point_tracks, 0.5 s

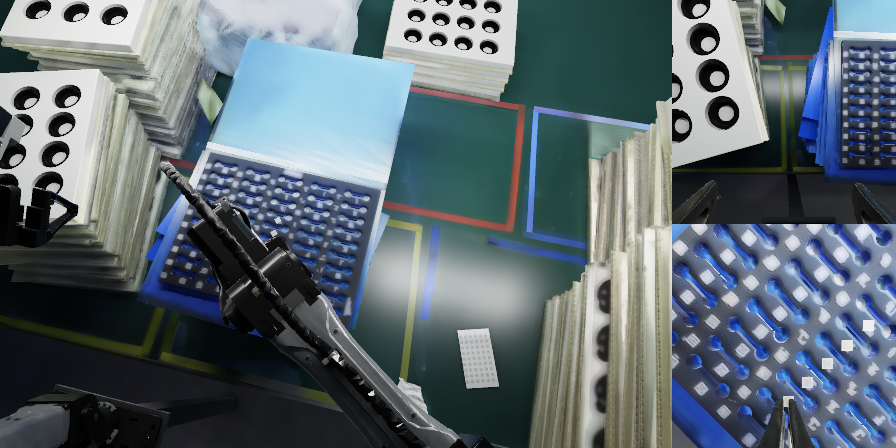R -120 67 650, -21 -1 98, 84 -51 18, 5. L -380 -27 532, 12 -11 99, 97 21 -10, 93. Camera 943, 0 -35 -93
0: (261.4, 278.1, 0.533)
1: (250.9, 272.1, 0.648)
2: (265.3, 263.4, 0.653)
10: (-66.6, 210.2, 0.413)
11: (75.7, 212.2, 0.526)
12: (-5.4, 193.9, 0.537)

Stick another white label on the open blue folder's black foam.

0: (262.7, 277.4, 0.545)
1: (254.7, 271.8, 0.660)
2: (265.8, 265.1, 0.664)
10: (-66.6, 210.3, 0.413)
11: (75.7, 212.3, 0.526)
12: (-5.3, 193.9, 0.537)
